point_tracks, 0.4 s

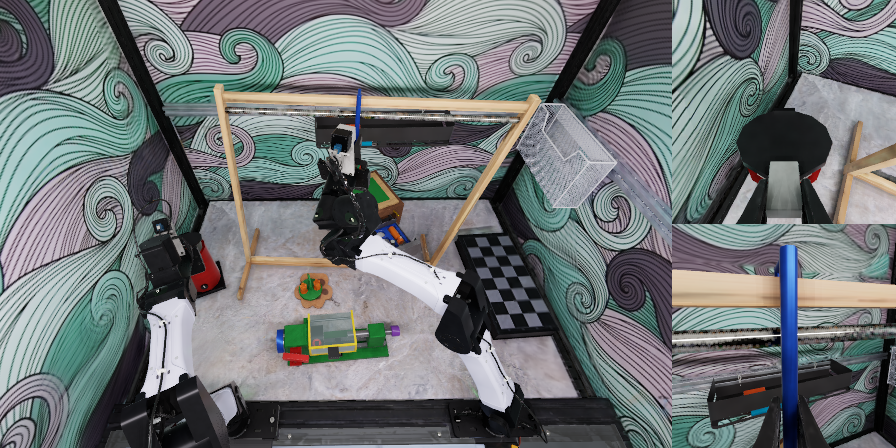R 42 -173 650, 31 -90 31, 94 25 -21, 9. L -392 72 801, -35 -29 89, 92 -30 26, 22. Camera 888, 0 -65 -76
0: (338.3, 190.6, 0.613)
1: (349.6, 138.9, 0.653)
2: (363.1, 141.7, 0.647)
10: (177.3, 272.2, 0.694)
11: (190.5, 249.6, 0.807)
12: (173.2, 255.0, 0.796)

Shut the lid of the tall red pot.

0: (337.8, 190.7, 0.615)
1: (341.6, 137.5, 0.658)
2: (370.4, 143.5, 0.645)
10: (181.4, 280.7, 0.705)
11: (191.9, 255.6, 0.815)
12: (177.0, 260.3, 0.805)
